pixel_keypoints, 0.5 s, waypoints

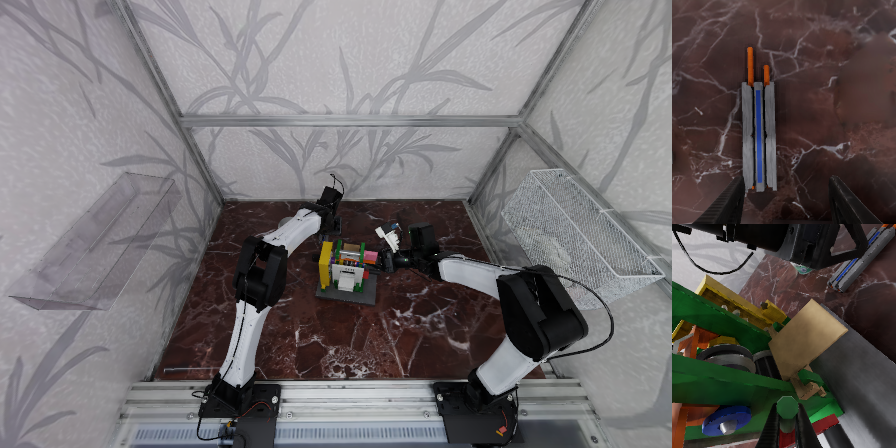R 107 118 779, -88 12 46, 46 -6 89, 12. L -25 19 921, 10 18 98, 99 2 -10, 60. Camera 800, 0 -64 -77

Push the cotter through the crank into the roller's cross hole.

R571552500532555508534553495 L489498500506508499482507501
